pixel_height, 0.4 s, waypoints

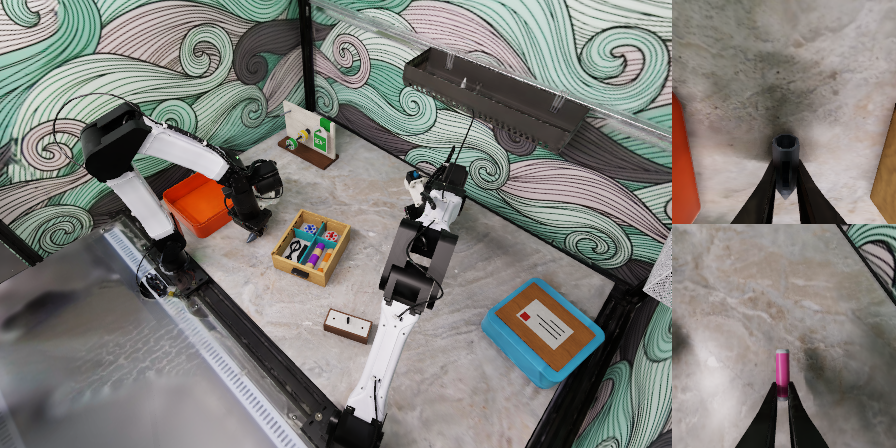R 208 767 659, -20 82 54, 94 0 35, 13. L -224 806 643, 5 100 7, 85 0 -53, 22. Camera 821, 0 77 64, 100 0 0

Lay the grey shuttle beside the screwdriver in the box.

R413220049498500501487 L257232015500500500490
